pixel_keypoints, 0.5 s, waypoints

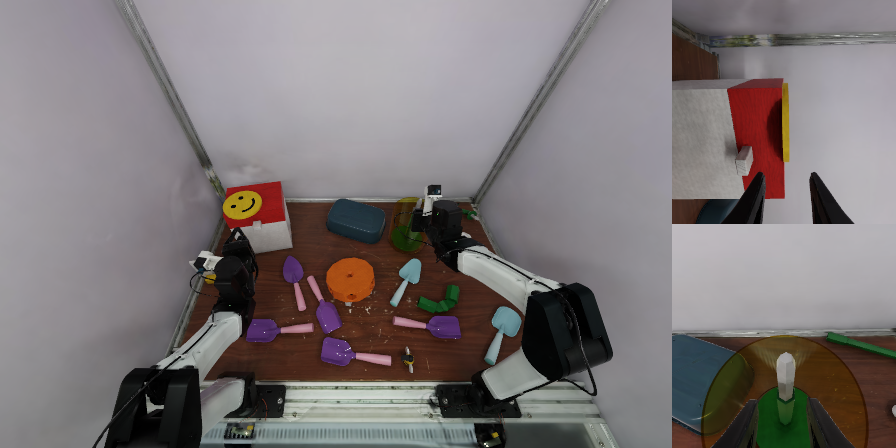R 284 -44 802, 1 -45 89, 100 1 0, 33. L -286 33 709, -29 -73 61, 0 -64 -77, 36. Camera 800, -1 -64 -77

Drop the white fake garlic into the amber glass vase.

R599512476578486481594487479 L406568500401507495407526505
